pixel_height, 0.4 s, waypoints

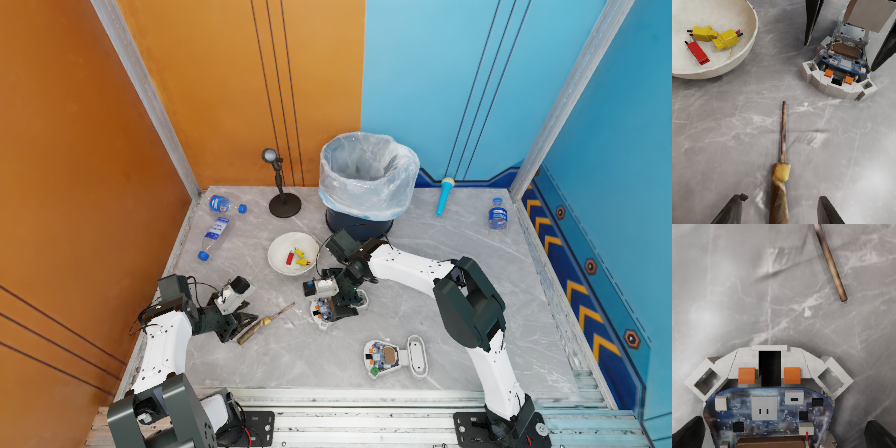R -30 845 414, -48 87 -12, -29 -3 96, 92. L -226 780 360, 60 66 46, 63 -3 -78, 43. Camera 882, -1 77 63, 100 1 0

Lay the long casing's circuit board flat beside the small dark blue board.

R326306040493498505501 L248309108502499501501
